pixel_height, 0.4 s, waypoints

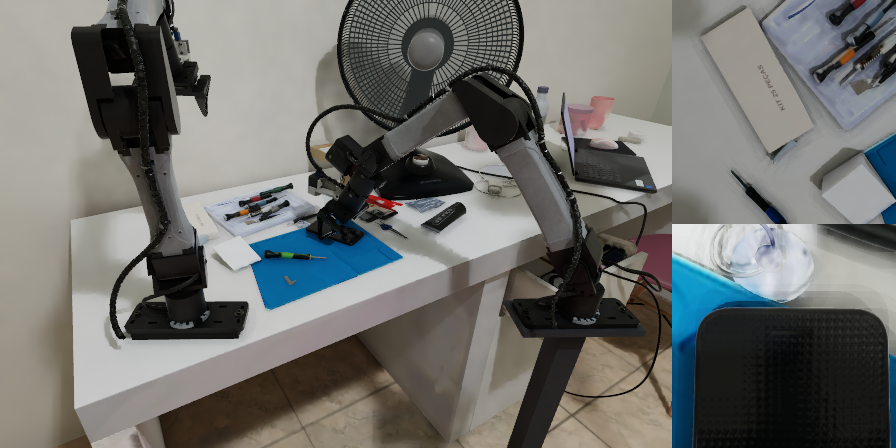R -5 494 878, -42 87 26, 54 1 84, 93. L -308 198 824, -2 89 45, 100 2 2, 93. Camera 514, 0 48 88, 100 -1 0

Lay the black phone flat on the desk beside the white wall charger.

R334229015500501498500
